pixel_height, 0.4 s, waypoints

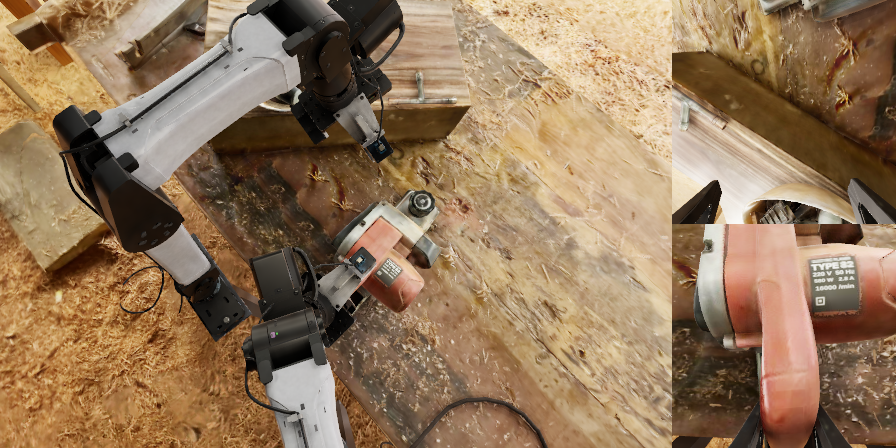R 17 626 70, 36 87 34, 70 -1 -72, 33. L 30 517 353, 21 94 26, -80 31 -51, 94. Camera 748, 2 95 30, 100 -2 0

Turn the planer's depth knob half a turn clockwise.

R350255156510509492490 L350119235497503495501
